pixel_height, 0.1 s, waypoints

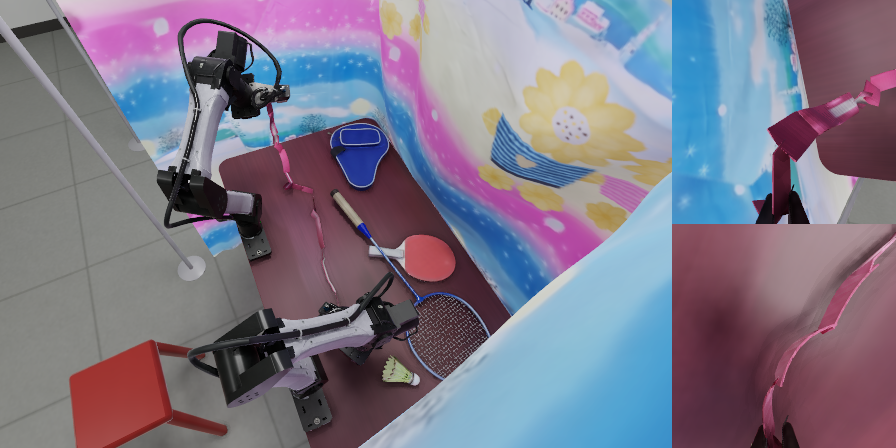R 49 903 222, -11 99 12, 60 -2 80, 6. L -216 646 776, 10 80 59, 10 58 -81, 6. Camera 956, 0 85 53, 100 0 0

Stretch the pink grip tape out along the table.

R365365063500546492494 L248098325501504505498
